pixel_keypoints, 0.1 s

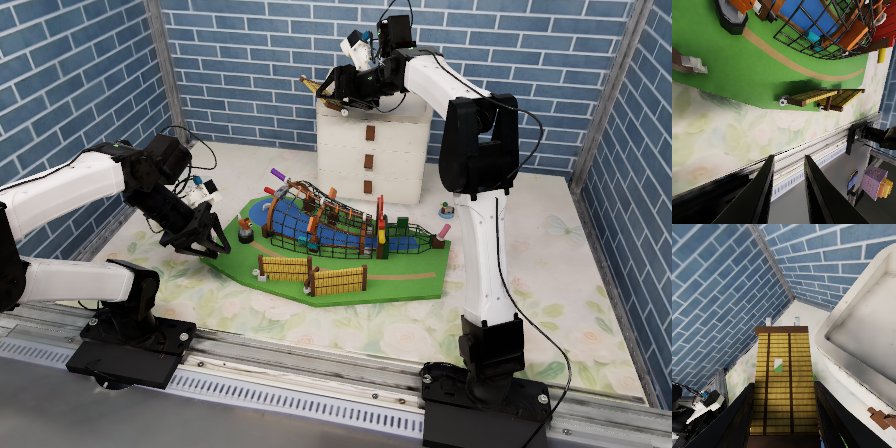R -9 -272 991, -75 5 66, 66 3 75, 59. L -222 49 873, 57 60 56, 81 -31 -49, 31. Camera 704, 0 -79 -62

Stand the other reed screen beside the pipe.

R521290471463305467474309441 L339437511398480523383498513
